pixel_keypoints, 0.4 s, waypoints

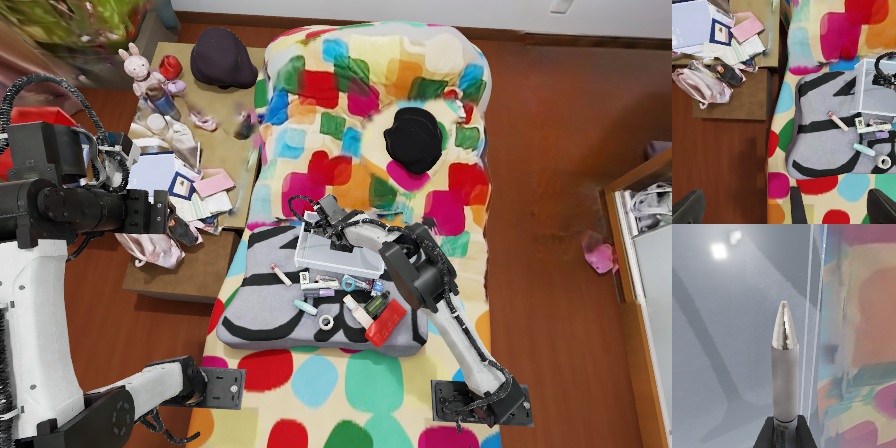R 25 32 1061, 3 6 100, 16 -99 6, 11. L -330 -25 596, 2 -5 100, 100 6 -1, 94. Camera 1016, 1 -41 -91

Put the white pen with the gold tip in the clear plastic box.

R509510500508517501509507500 L259480500
